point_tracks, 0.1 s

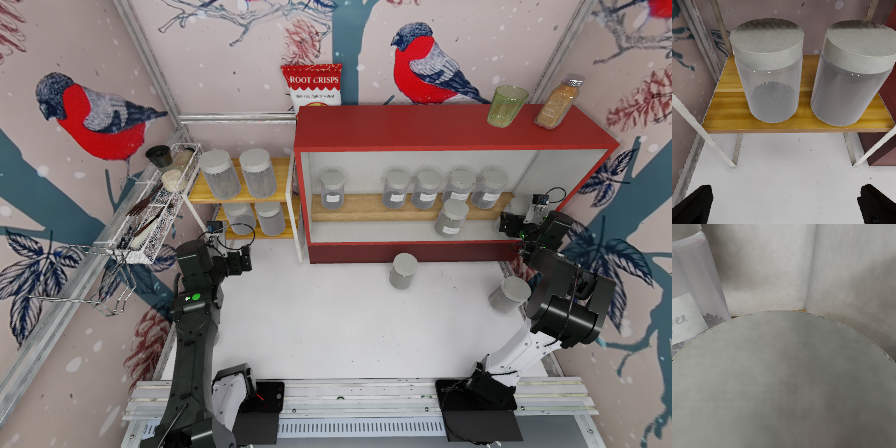R 597 -27 910, 15 -52 84, 99 12 -11, 80. L -291 66 764, -1 -40 92, 100 -1 1, 92. Camera 883, 0 -65 -76
0: (532.7, 236.0, 0.809)
1: (500.6, 214.0, 0.915)
2: (532.6, 217.6, 0.904)
10: (214.2, 272.1, 0.654)
11: (251.4, 247.7, 0.765)
12: (211.1, 248.1, 0.764)

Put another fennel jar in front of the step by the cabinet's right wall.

0: (530.8, 236.7, 0.814)
1: (498.8, 214.6, 0.918)
2: (528.1, 217.2, 0.911)
10: (214.2, 272.2, 0.655)
11: (251.5, 247.7, 0.765)
12: (211.1, 248.0, 0.764)
